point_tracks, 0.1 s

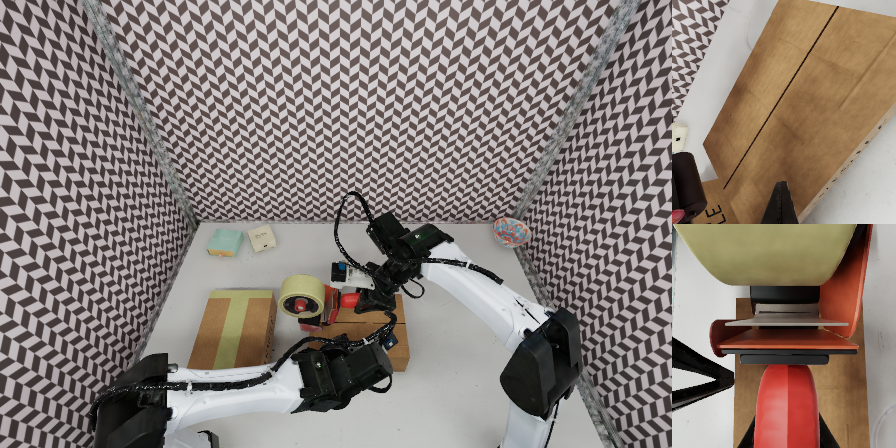R 52 182 738, -50 63 59, 3 -67 74, 27. L 33 273 734, 18 -6 98, 52 85 -5, 0. Camera 856, -1 -70 -72
0: (391.1, 275.9, 0.667)
1: (359.4, 313.4, 0.721)
2: (359.0, 295.7, 0.755)
10: (341.8, 372.3, 0.616)
11: (352.9, 349.3, 0.733)
12: (348.3, 341.6, 0.734)

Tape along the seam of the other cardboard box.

0: (393.3, 267.4, 0.650)
1: (355.9, 297.8, 0.712)
2: (355.7, 290.0, 0.727)
10: (341.8, 372.3, 0.616)
11: (353.0, 349.4, 0.733)
12: (348.2, 341.5, 0.734)
